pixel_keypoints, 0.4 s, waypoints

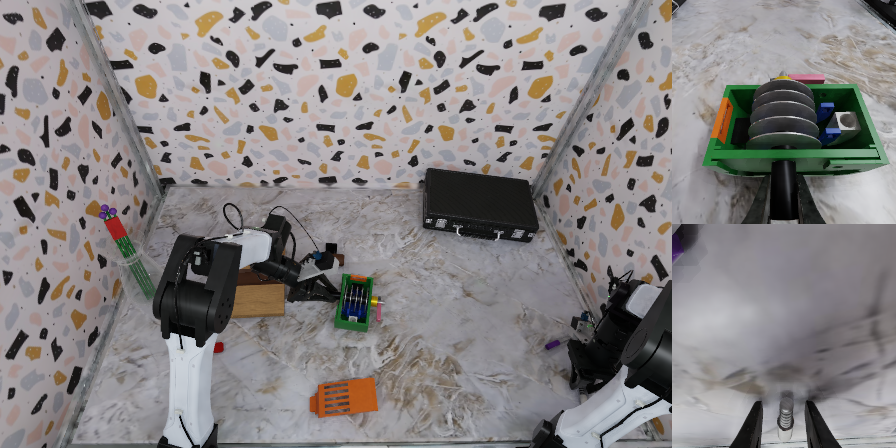R 516 334 835, -7 82 56, 98 16 -10, 30. L -11 163 918, 84 46 30, -15 73 -67, 18. Camera 848, 3 -66 -75

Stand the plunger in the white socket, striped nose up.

R770681500739735498749738502 L450572500494613503497597498
